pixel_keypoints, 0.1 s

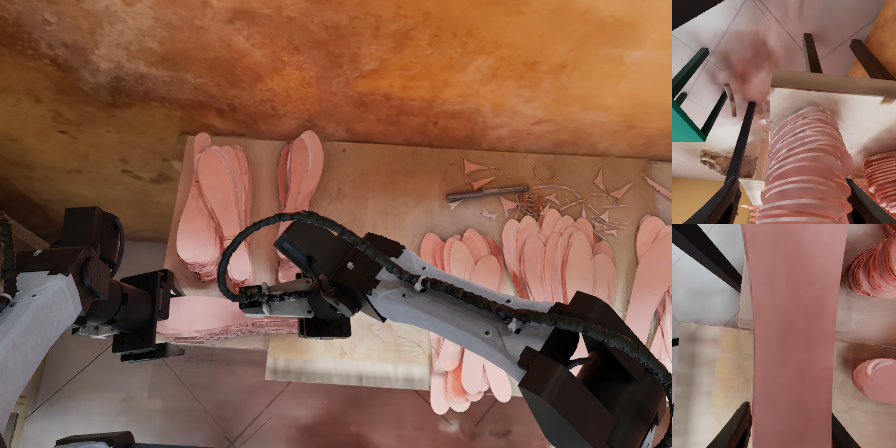R -45 133 795, -37 39 85, -7 -92 39, 47. L -226 144 777, 38 35 85, -5 -91 40, 74. Camera 815, 0 -38 -92

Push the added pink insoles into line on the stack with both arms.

R497601506469661511468612502 L281620501340614496338681512
